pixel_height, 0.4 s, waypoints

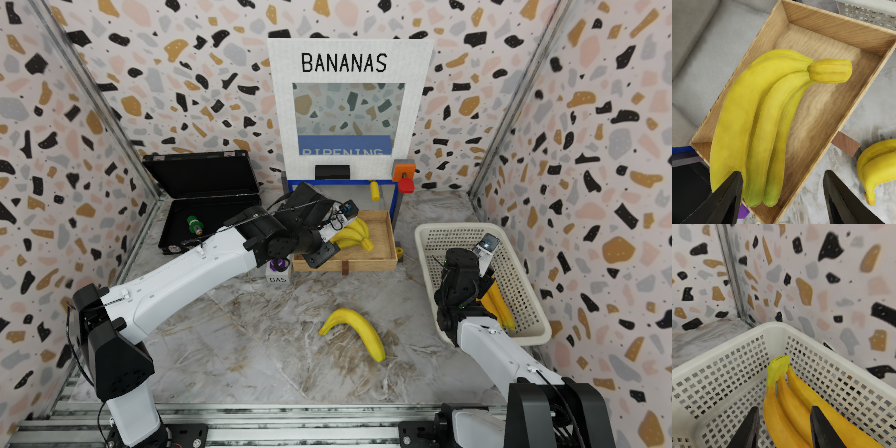R 355 623 406, 65 29 70, 73 -1 -68, 38. L -18 562 418, 34 77 55, 57 29 -77, 60. Camera 795, 1 77 64, 100 -1 0

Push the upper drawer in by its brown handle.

R479261172500500500501 L333245241527466472482
